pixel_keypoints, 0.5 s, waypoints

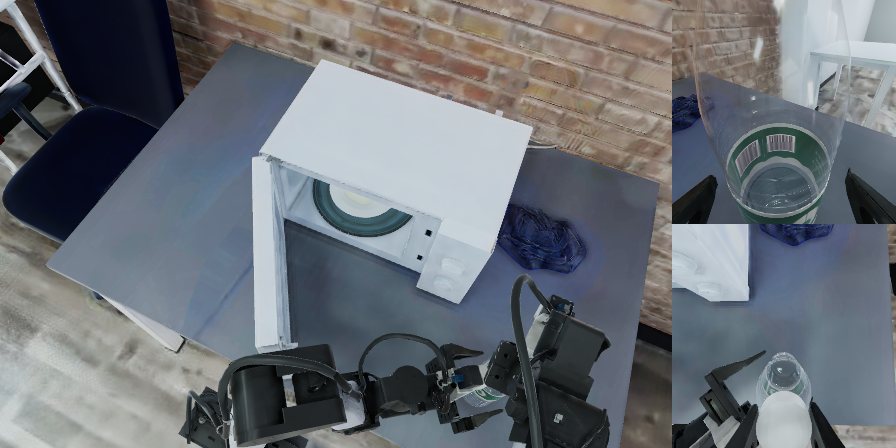R 271 208 706, 21 5 98, 90 38 -21, 33. L 258 274 817, 97 -7 22, 17 86 -47, 92. Camera 971, 0 -49 -87

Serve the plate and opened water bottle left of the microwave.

R695742500674703495687712505 L591751506665784506643687507
